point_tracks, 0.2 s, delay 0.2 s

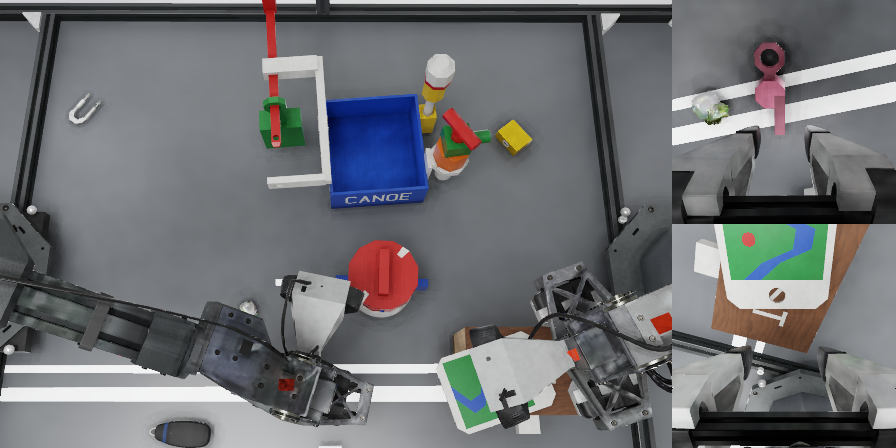R 252 138 665, 13 26 96, -31 -91 29, 51. L -35 203 751, 0 28 96, 97 22 -7, 34. Camera 821, -1 -29 -96
0: (599.5, 342.4, 0.551)
1: (582.4, 383.2, 0.655)
2: (554.8, 319.6, 0.676)
10: (302.0, 387.2, 0.636)
11: (329.0, 395.0, 0.750)
12: (286.5, 384.7, 0.753)

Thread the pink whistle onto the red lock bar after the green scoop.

0: (601.3, 342.2, 0.544)
1: (581.7, 385.2, 0.648)
2: (553.3, 320.1, 0.669)
10: (301.4, 388.5, 0.656)
11: (326.0, 395.4, 0.770)
12: (285.3, 385.5, 0.772)
